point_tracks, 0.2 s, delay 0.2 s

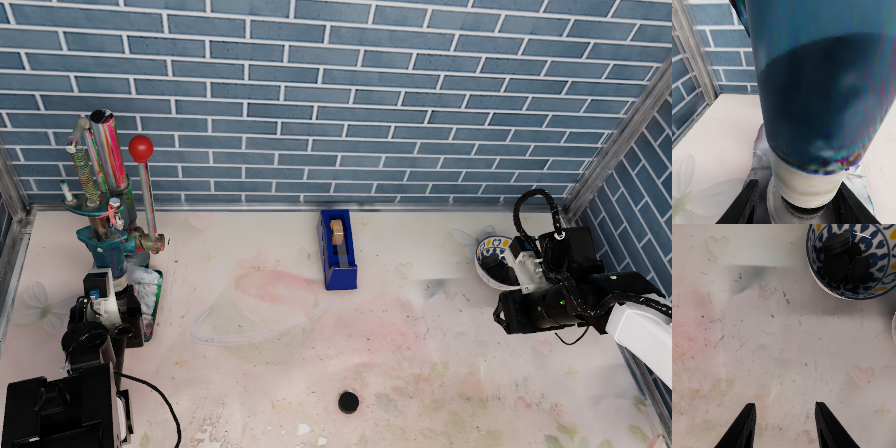R 292 151 922, -22 25 94, 97 -7 24, 44. L -367 116 909, -19 -64 74, 98 -4 22, 54. Camera 888, 14 -62 -77
0: (553.7, 306.3, 0.808)
1: (494.2, 316.5, 0.914)
2: (528.4, 312.3, 0.929)
10: (104.0, 354.2, 0.819)
11: (136.4, 293.1, 0.917)
12: (88.8, 296.3, 0.901)

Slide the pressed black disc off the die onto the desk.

0: (553.7, 306.3, 0.808)
1: (494.5, 316.4, 0.914)
2: (528.1, 312.3, 0.929)
10: (105.0, 354.5, 0.821)
11: (138.4, 294.2, 0.919)
12: (90.8, 296.8, 0.903)
